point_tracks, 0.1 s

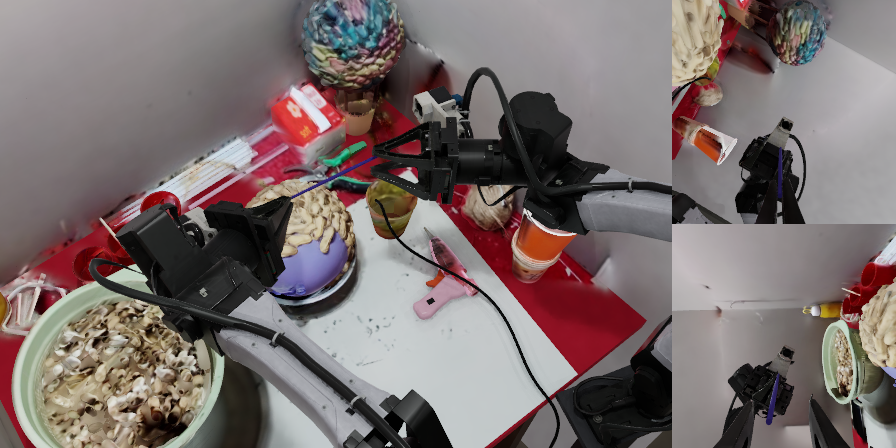R 58 -78 1039, -100 -1 4, 3 54 84, 38. L -64 -21 992, 51 -57 64, -26 -81 -52, 2. Camera 1138, 0 -53 -85
0: (479.7, 161.9, 1.034)
1: (383.1, 146.5, 1.015)
2: (382.1, 174.7, 1.063)
10: (222.0, 267.3, 0.915)
11: (279.7, 198.4, 0.986)
12: (285.1, 213.8, 0.998)

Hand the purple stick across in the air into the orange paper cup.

0: (479.8, 158.0, 1.029)
1: (382.8, 144.2, 1.013)
2: (381.6, 167.1, 1.054)
10: (221.9, 267.2, 0.915)
11: (279.8, 198.9, 0.987)
12: (284.8, 213.1, 0.997)
